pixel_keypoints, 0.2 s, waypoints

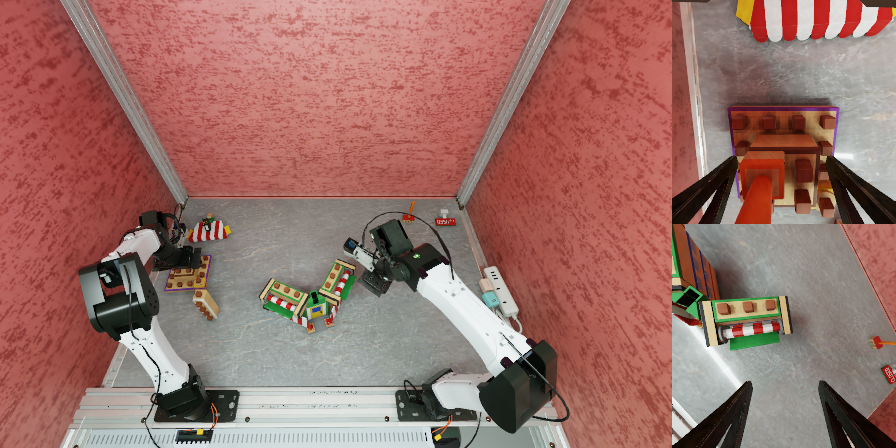R 94 129 799, -27 22 94, 53 -78 33, 69. L -495 134 976, -3 42 91, 100 -6 6, 92. Camera 893, 1 -63 -77

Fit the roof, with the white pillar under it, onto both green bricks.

R554566500525594498544549502 L334543502370559502332563501
